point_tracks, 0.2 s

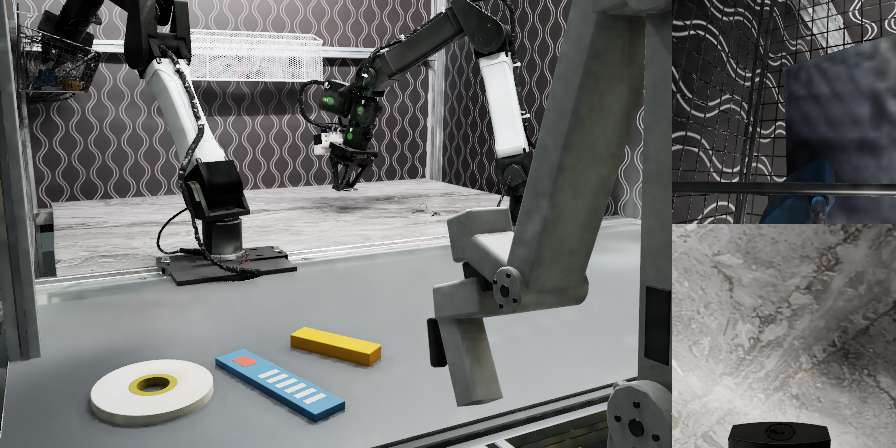R 18 -88 1386, -26 92 29, 66 -5 75, 32. L -593 -338 1293, -64 53 55, 76 35 55, 19. Camera 271, 0 -98 -21
0: (358.8, 132.8, 1.352)
1: (336.5, 184.7, 1.367)
2: (351.5, 184.6, 1.406)
10: (74.4, 20.2, 1.226)
11: (60.2, 65.8, 1.304)
12: (41.2, 56.4, 1.282)

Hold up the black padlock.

0: (362.0, 119.9, 1.344)
1: (334.5, 168.2, 1.366)
2: (341.1, 170.4, 1.379)
10: (75.0, 21.7, 1.229)
11: (62.5, 67.6, 1.308)
12: (43.1, 58.3, 1.287)
